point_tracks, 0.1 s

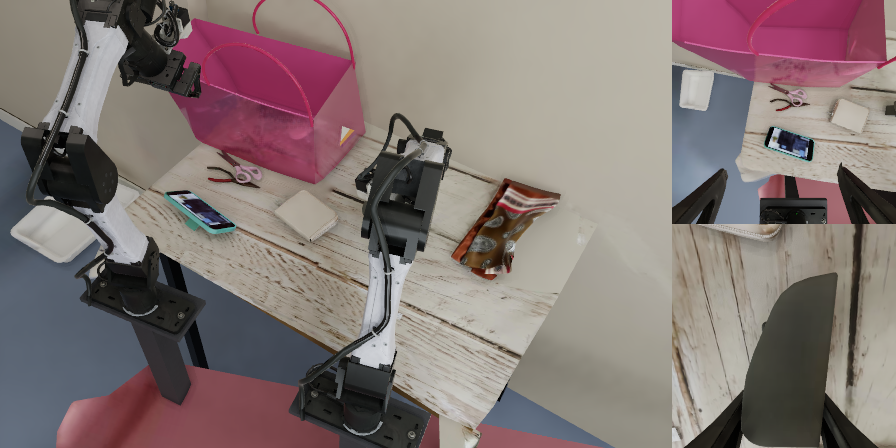R 120 13 1333, -21 53 82, 55 -63 54, 53. L -298 -254 1202, 20 25 95, 92 30 -27, 92. Camera 1064, 1 -66 -75
0: (413.0, 197.5, 1.234)
1: (385.8, 242.3, 1.313)
2: (403.9, 219.1, 1.353)
10: (142.3, 53.2, 1.089)
11: (199.7, 93.1, 1.188)
12: (147.9, 78.4, 1.217)

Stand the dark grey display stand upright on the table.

0: (412.4, 201.1, 1.240)
1: (385.9, 245.4, 1.319)
2: (402.5, 224.7, 1.356)
10: (142.3, 53.2, 1.089)
11: (199.7, 93.1, 1.187)
12: (147.9, 78.4, 1.217)
